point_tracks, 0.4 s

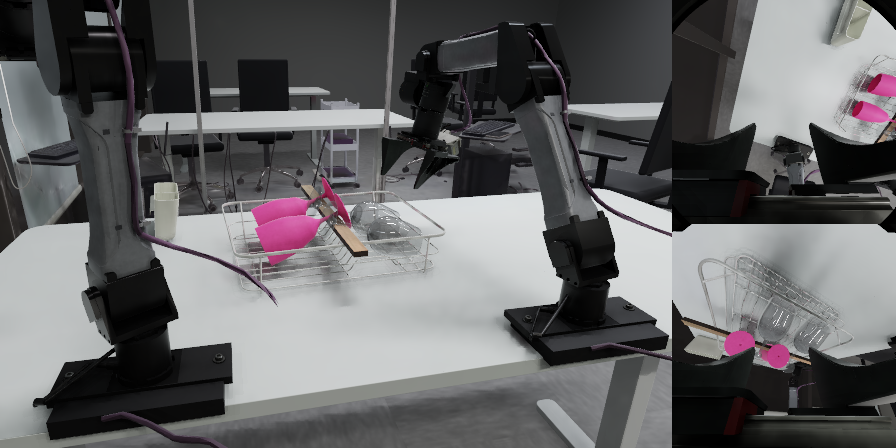R 139 -100 1005, -24 93 29, 69 37 -62, 87. L -430 -172 687, -30 66 69, 83 -17 53, 87. Camera 401, 0 -94 -34
0: (418.9, 119.9, 0.970)
1: (383.2, 168.7, 1.038)
2: (422.5, 184.6, 0.972)
10: (23.3, 25.1, 0.604)
11: (77.6, 102.9, 0.715)
12: (-8.9, 106.1, 0.659)

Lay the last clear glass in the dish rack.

0: (420.3, 115.4, 0.962)
1: (384.3, 164.2, 1.033)
2: (423.8, 180.8, 0.967)
10: (23.2, 25.2, 0.604)
11: (77.7, 103.0, 0.715)
12: (-9.0, 106.2, 0.659)
